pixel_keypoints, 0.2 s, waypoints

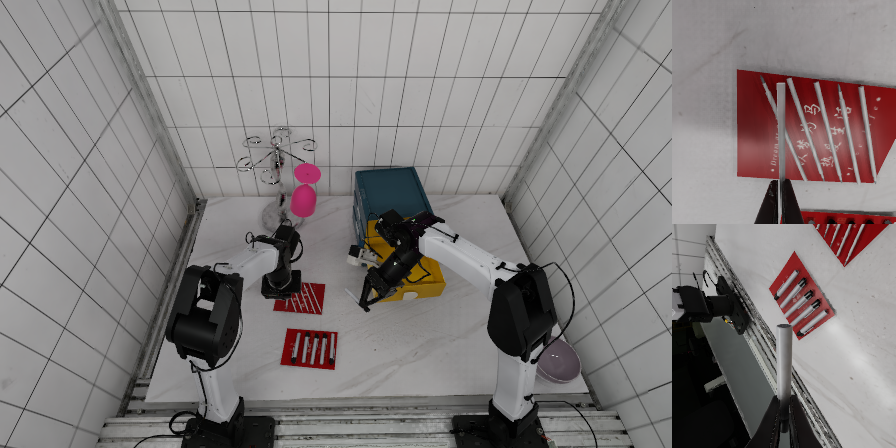R 69 187 806, -59 76 28, 51 8 86, 9. L -139 203 952, 4 59 81, 100 -6 0, 2. Camera 906, 1 -64 -77

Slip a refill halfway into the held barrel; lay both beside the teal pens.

R561563500527617505530615495 L446570466459594477455591481
